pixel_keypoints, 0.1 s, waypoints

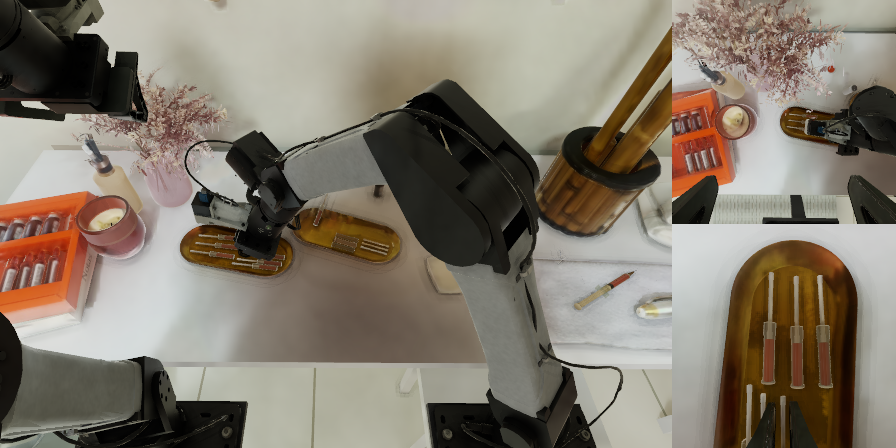R -162 45 670, -51 49 71, 13 -77 63, 11. L -267 -127 421, -1 18 98, 100 1 1, 92. Camera 573, 1 -62 -78

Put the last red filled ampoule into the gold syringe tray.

R431459454403524462407506457 L176228500317334500213332500
